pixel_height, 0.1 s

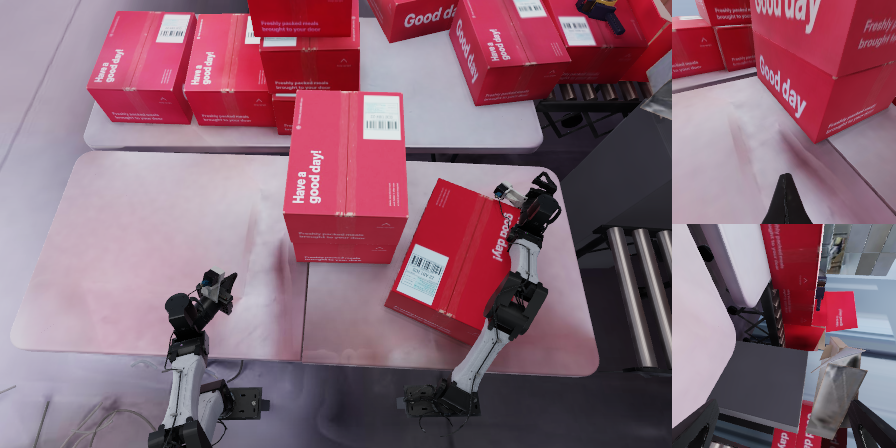R 627 1059 625, 42 23 88, 9 -97 22, 94. L -276 1058 331, 47 28 84, 87 -1 -49, 0. Camera 1248, 1 91 42, 100 -1 0

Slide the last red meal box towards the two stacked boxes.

R543192198496507500501 L234277190500500500500
